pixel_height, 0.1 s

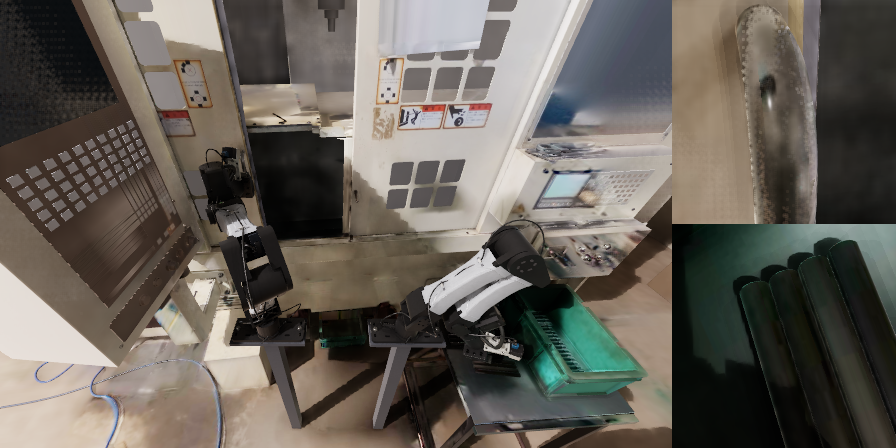R 470 824 396, 64 77 -7, -42 28 -86, 48. L -289 403 755, 7 9 99, 100 0 -7, 12. Camera 869, 0 62 78, 100 0 0

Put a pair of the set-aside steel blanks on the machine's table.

R486355034511516502499 L235176465499486499488
